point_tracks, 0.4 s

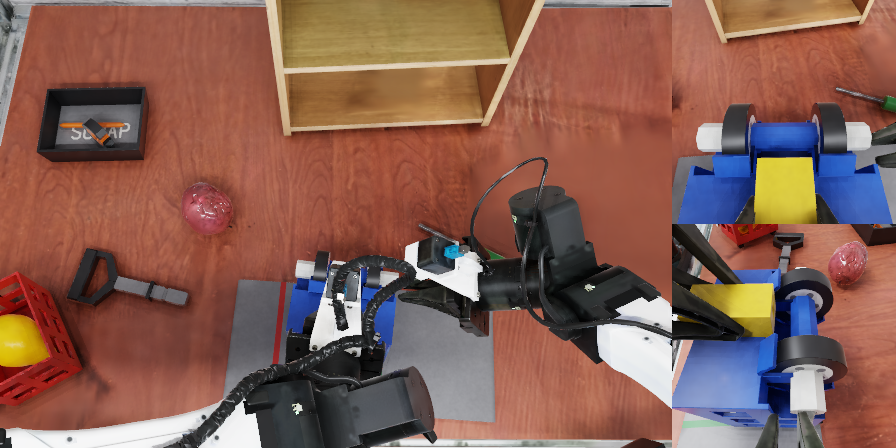R 88 80 748, -86 11 50, 12 -90 41, 12. L 6 103 722, 11 -50 86, 99 13 -5, 30. Camera 855, 0 -37 -93
0: (509.5, 284.2, 0.688)
1: (408.7, 303.8, 0.742)
2: (410.6, 278.1, 0.755)
10: (329.6, 388.7, 0.619)
11: (362.9, 316.4, 0.721)
12: (320.0, 310.6, 0.723)

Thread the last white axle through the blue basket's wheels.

0: (534.5, 280.4, 0.677)
1: (430.4, 300.6, 0.733)
2: (433.6, 268.4, 0.748)
10: (332.2, 389.8, 0.619)
11: (352.5, 315.9, 0.722)
12: (335.4, 313.4, 0.723)
